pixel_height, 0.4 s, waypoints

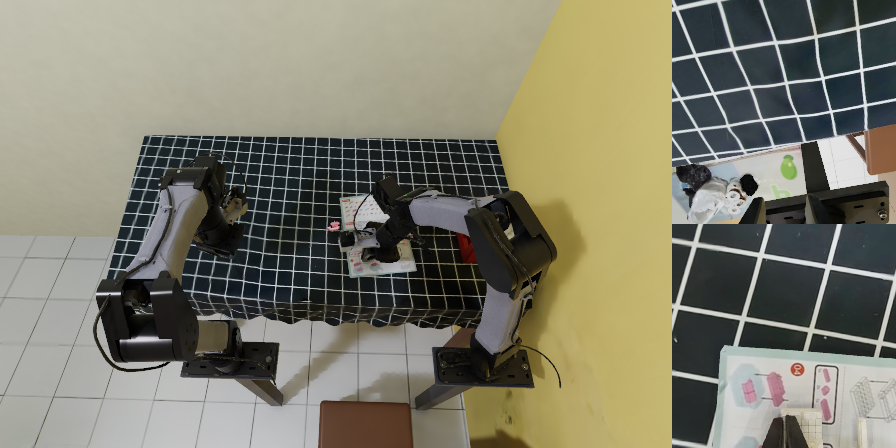R 68 857 426, -46 89 -10, -19 1 98, 3. L -251 742 382, 0 100 -1, 96 0 -28, 25. Camera 879, -1 85 52, 100 1 0

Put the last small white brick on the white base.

R369261013497500496499 L227253137500499500501
